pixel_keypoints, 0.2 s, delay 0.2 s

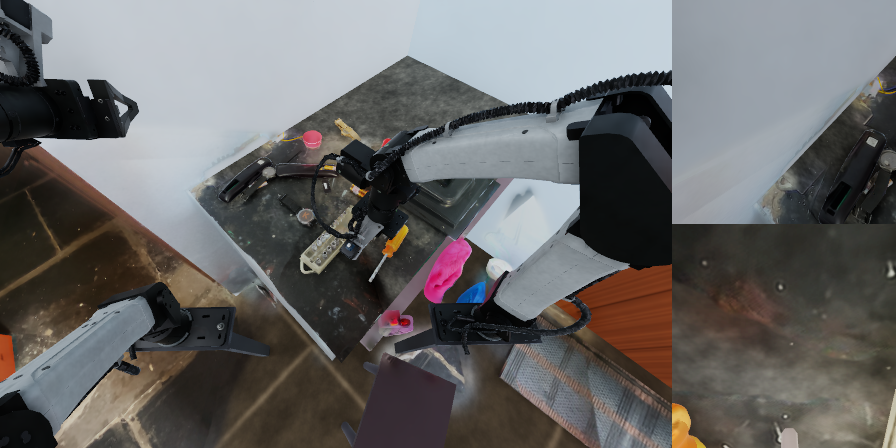R 88 21 596, -2 49 87, -77 -56 30, 3. L -355 -175 378, -1 -46 89, 100 2 2, 94. Camera 565, 1 -50 -87

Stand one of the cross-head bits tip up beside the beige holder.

R546474508540519507534514504 L171333500302326500224323500
